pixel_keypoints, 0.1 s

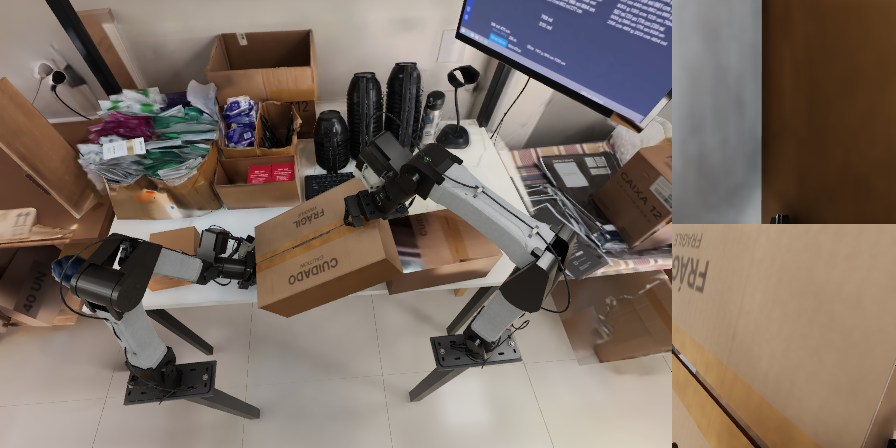R 66 -16 788, -38 35 86, 87 -19 46, 92. L -177 142 969, 90 18 40, 42 -61 -67, 0. Camera 907, -3 -55 -83

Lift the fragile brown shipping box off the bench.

R555464503508506496547492501 L394557484439561480438566482
